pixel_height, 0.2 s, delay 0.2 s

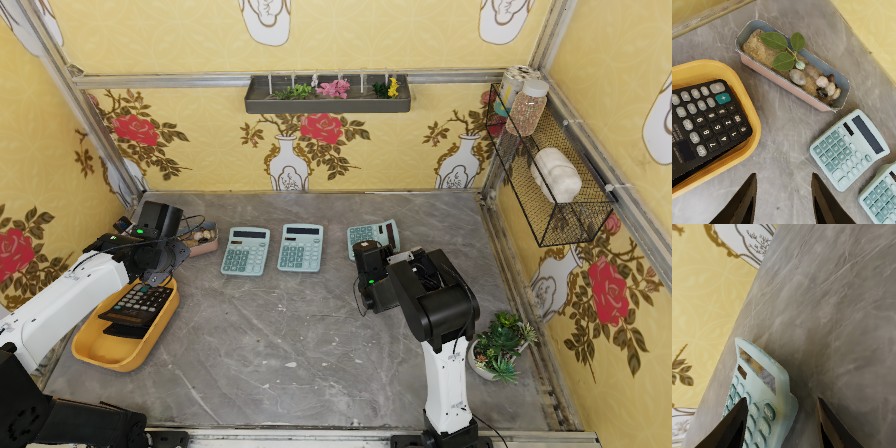R 129 812 606, 37 44 82, 40 72 -57, 50. L -398 673 501, -28 78 56, 65 -27 71, 41. Camera 859, -2 75 67, 100 3 0

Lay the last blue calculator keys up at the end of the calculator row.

R393253039503501501501 L169259186500500500500
